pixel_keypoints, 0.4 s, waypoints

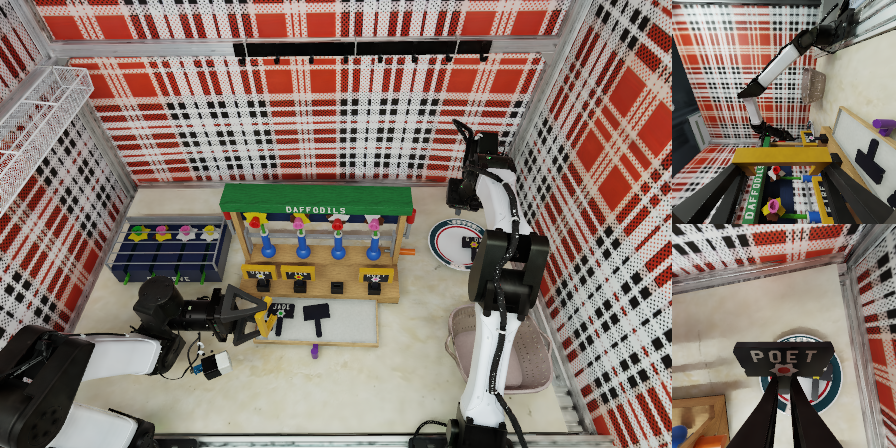R 319 -52 1003, 5 23 97, 99 14 -8, 13. L -137 175 736, 100 1 -3, 1 65 76, 77. Camera 877, -1 -64 -77

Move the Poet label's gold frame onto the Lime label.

R626473538611517512619519512 L365636502430648481425627523
